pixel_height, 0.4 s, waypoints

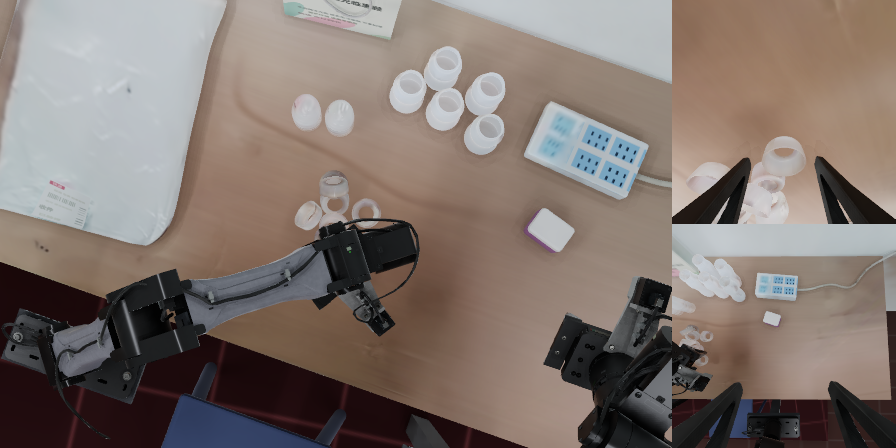R 323 1109 -37, 15 88 45, 94 1 -33, 92. L 0 1383 51, -2 100 -1, -79 -2 -61, 69. Camera 1412, 0 100 9, 100 0 0

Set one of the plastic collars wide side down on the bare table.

L337270021500498499499
